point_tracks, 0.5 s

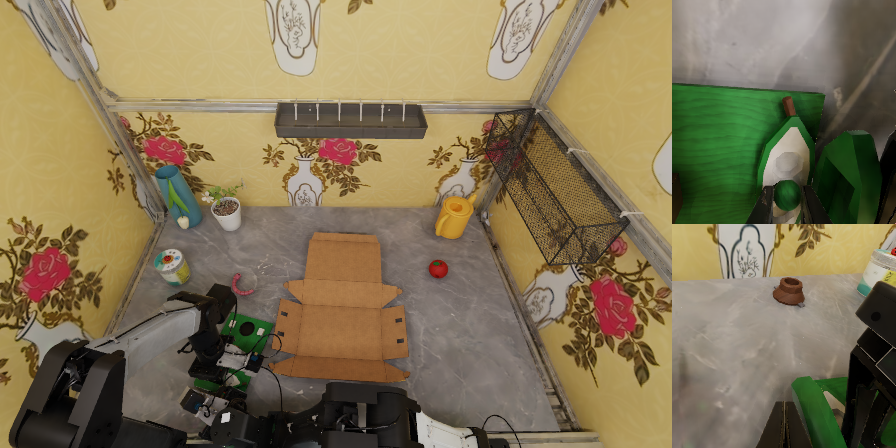R -303 387 720, -83 -17 54, 46 -76 46, 0. L -273 361 762, 4 82 58, -16 57 -80, 16. Camera 845, 1 -66 -75
0: (236.7, 422.3, 0.656)
1: (198.9, 399.8, 0.716)
2: (204.6, 390.9, 0.725)
10: (208.3, 345.1, 0.693)
11: (218.4, 382.3, 0.748)
12: (225.1, 368.0, 0.776)

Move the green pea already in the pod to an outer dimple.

0: (236.8, 422.3, 0.656)
1: (198.9, 399.8, 0.716)
2: (204.6, 390.9, 0.725)
10: (210.1, 343.2, 0.689)
11: (222.5, 377.9, 0.750)
12: (228.0, 366.2, 0.773)
